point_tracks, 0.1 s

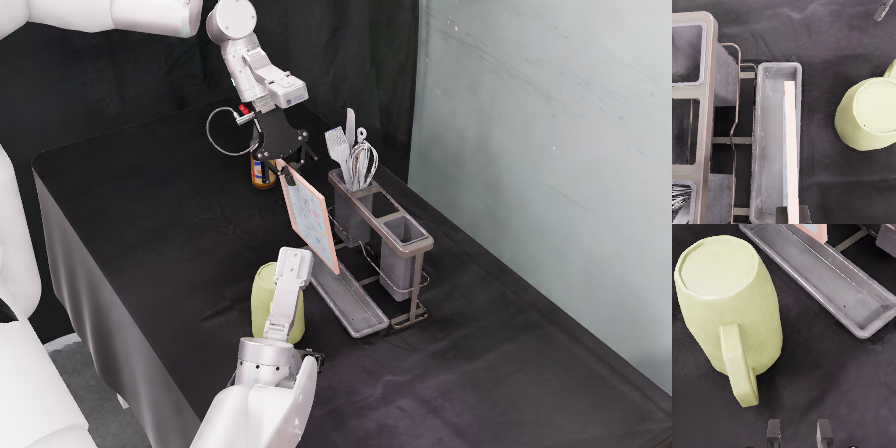R -56 185 1159, 11 6 99, 98 13 -11, 25. L -66 -72 1266, 36 89 28, -83 44 -33, 6. Camera 931, 1 -79 -61
0: (281.7, 364.3, 1.040)
1: (280.6, 352.4, 1.162)
2: (311.9, 357.3, 1.157)
10: (263.2, 105.0, 1.233)
11: (286.1, 180.8, 1.261)
12: (300.5, 173.6, 1.270)

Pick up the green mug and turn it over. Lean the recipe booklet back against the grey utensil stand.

0: (273.1, 366.9, 1.040)
1: (268.6, 354.3, 1.161)
2: (300.7, 357.4, 1.158)
10: (276.7, 122.6, 1.226)
11: (302.1, 196.4, 1.261)
12: (313.3, 190.6, 1.266)
